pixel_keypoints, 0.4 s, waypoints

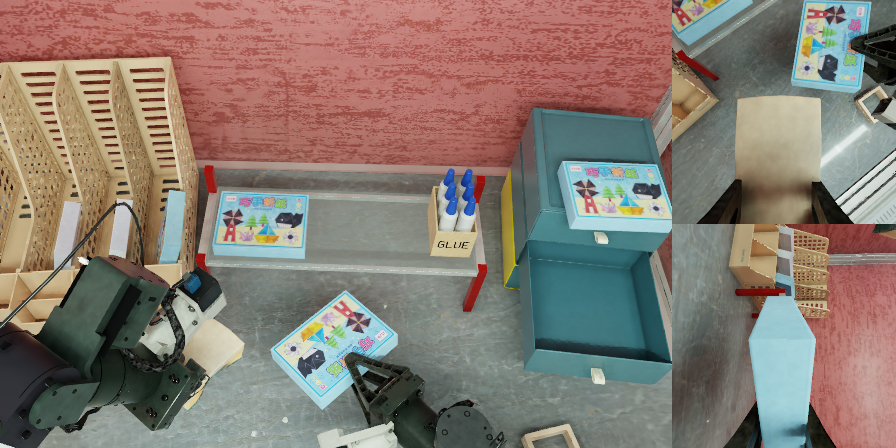R 25 184 818, -67 -54 51, -5 -65 -76, 26. L -166 158 695, 28 20 94, 78 52 -34, 47. Camera 925, 2 -58 -82

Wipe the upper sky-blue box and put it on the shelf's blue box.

R574808489502709461503700484 L370661557426686557412663536
